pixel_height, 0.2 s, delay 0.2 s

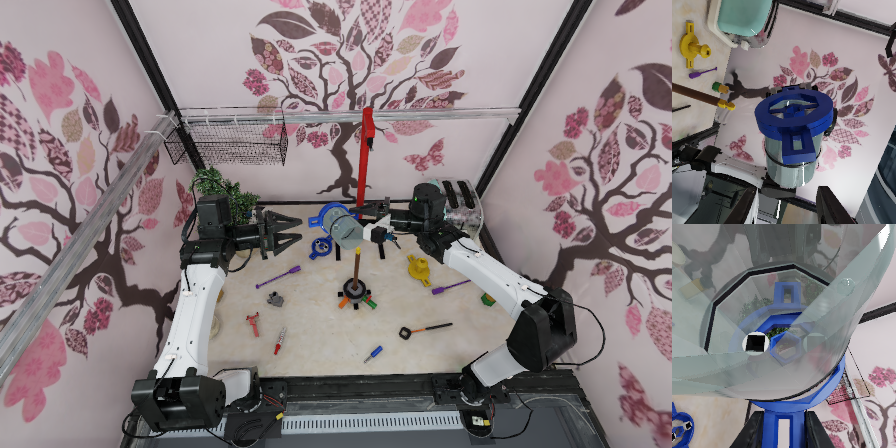R 42 528 472, -97 9 21, 2 -90 44, 24. L -101 506 410, 94 17 31, 7 -95 29, 36. Camera 894, -1 76 65, 100 1 0

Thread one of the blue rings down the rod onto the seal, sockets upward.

R354219364467511486476 L296230388500500500501
